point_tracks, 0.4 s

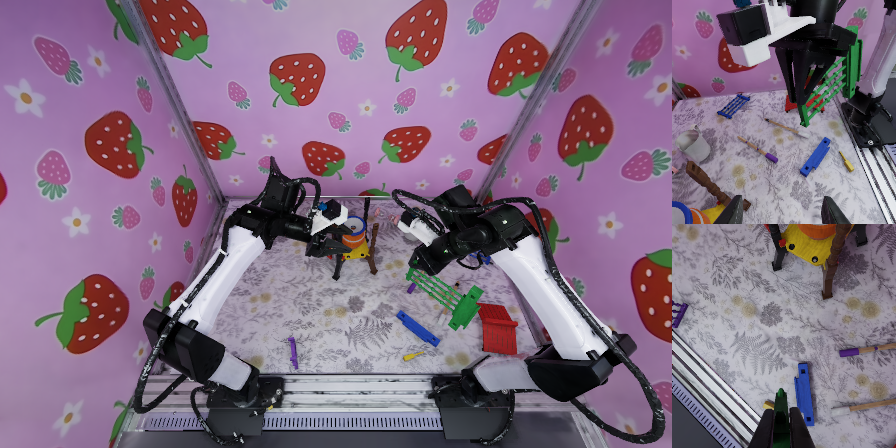R 193 95 670, -40 40 83, 74 -40 55, 10. L 25 39 649, 93 26 25, -8 82 -56, 47. Camera 882, -1 -64 -77
0: (450.9, 246.4, 0.570)
1: (411.0, 265.4, 0.661)
2: (418.0, 259.6, 0.678)
10: (297.7, 227.7, 0.619)
11: (345.7, 252.9, 0.630)
12: (347.2, 228.9, 0.668)

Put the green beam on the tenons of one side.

0: (459.3, 240.0, 0.571)
1: (414.3, 257.3, 0.657)
2: (419.7, 256.7, 0.669)
10: (300.2, 226.7, 0.602)
11: (353.2, 243.6, 0.614)
12: (353.1, 215.3, 0.629)
